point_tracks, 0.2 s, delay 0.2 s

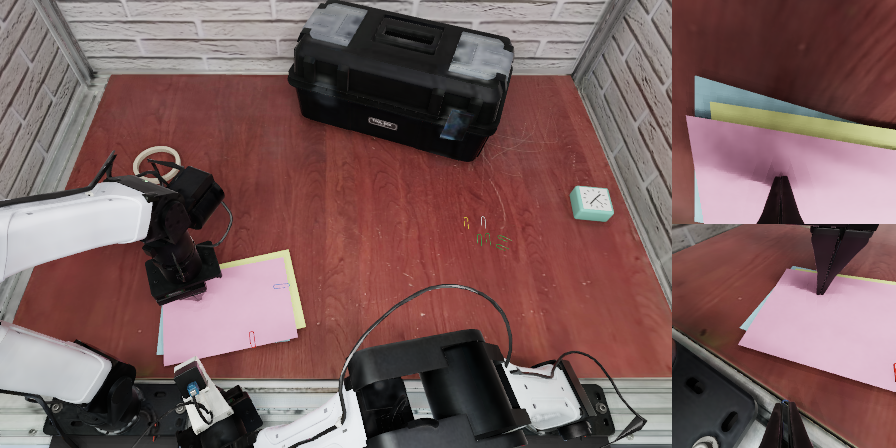R -193 245 667, -47 -38 80, 85 -43 29, 7. L -231 115 739, -1 57 82, 92 -31 23, 0. Camera 707, 0 -53 -85
0: (228.9, 451.1, 0.571)
1: (198.5, 392.5, 0.663)
2: (215.2, 382.9, 0.670)
10: (176.6, 256.5, 0.640)
11: (202.8, 291.3, 0.741)
12: (190.9, 295.6, 0.736)

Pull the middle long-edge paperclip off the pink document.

0: (242.7, 430.8, 0.553)
1: (212.6, 373.0, 0.647)
2: (225.4, 365.9, 0.653)
10: (176.9, 254.0, 0.643)
11: (203.3, 288.2, 0.745)
12: (191.4, 292.4, 0.741)
